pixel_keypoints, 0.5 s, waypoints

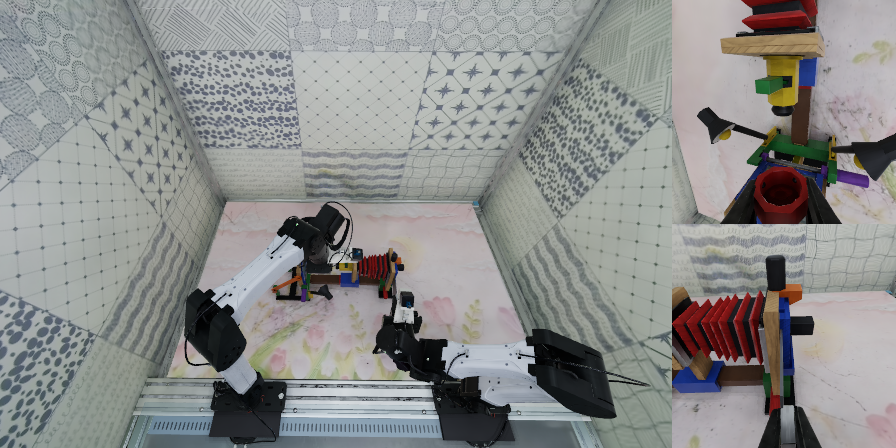R 180 224 805, 3 -60 80, 100 3 -1, 8. L -34 109 809, 12 33 94, -2 94 -33, 33. Camera 906, 0 -62 -78

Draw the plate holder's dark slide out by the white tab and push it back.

R567669500558612500564613500 L484540530491558534492549520
